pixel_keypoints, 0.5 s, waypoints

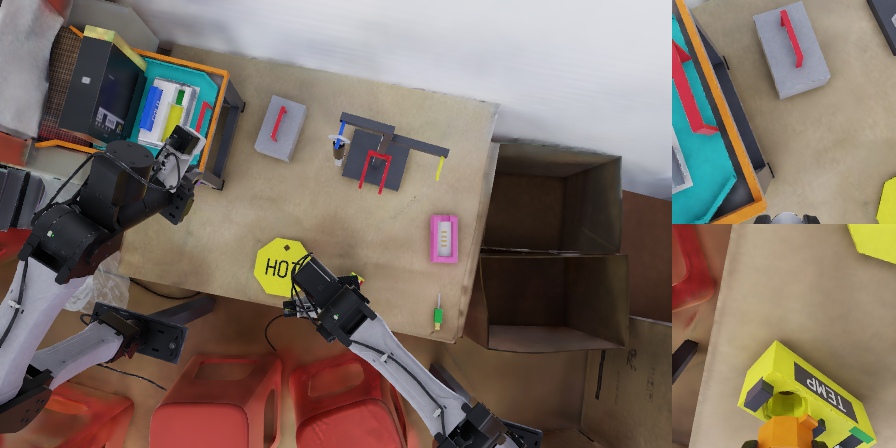R 17 156 930, 2 8 100, -11 -99 8, 23. L -240 -83 758, 35 -40 85, 79 61 -4, 15. Camera 1010, 0 -6 -100

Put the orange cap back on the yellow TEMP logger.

R508623475507620479506605477 L307464500363431500353421500
